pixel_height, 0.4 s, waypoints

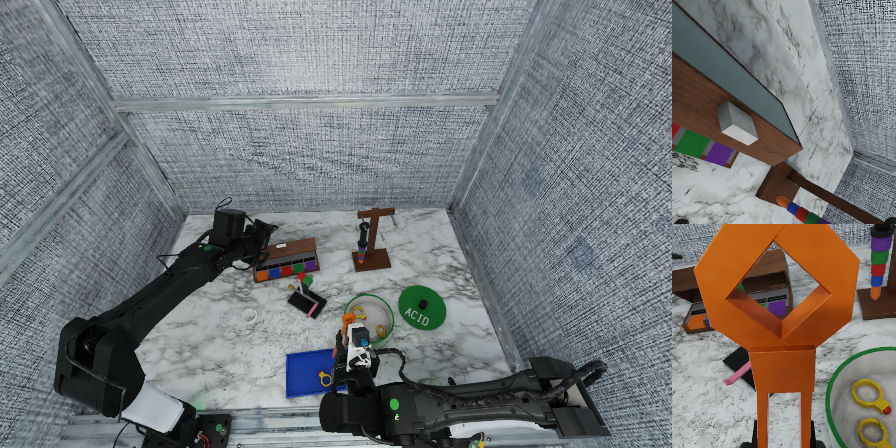R 12 671 219, -27 32 91, 96 20 21, 27. L -203 644 493, 37 65 67, 35 -76 55, 86. Camera 846, -1 76 66, 100 1 0

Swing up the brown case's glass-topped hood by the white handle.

R386316190518560486498 L274242181498500502501
